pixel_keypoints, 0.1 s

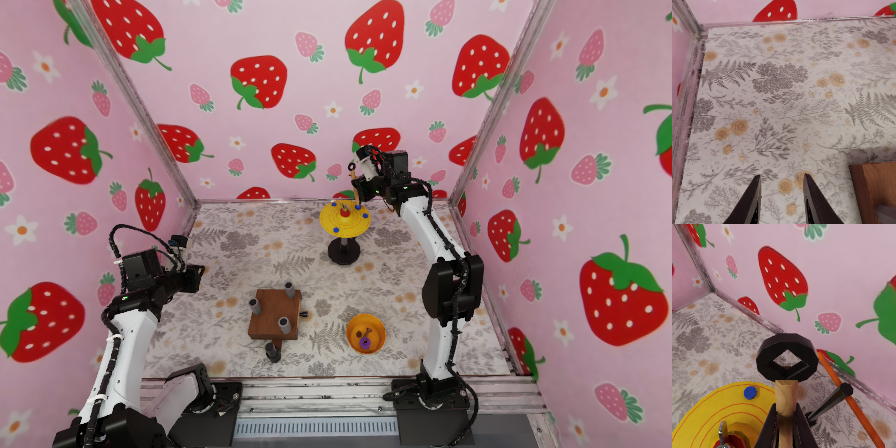R 64 -132 873, -57 -23 79, 77 -48 42, 11. L -402 131 798, 7 -15 99, 100 6 -6, 31. Camera 898, -1 -64 -77

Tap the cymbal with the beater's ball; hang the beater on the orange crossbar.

R547445495517438495523434490 L334590500371569500352567500
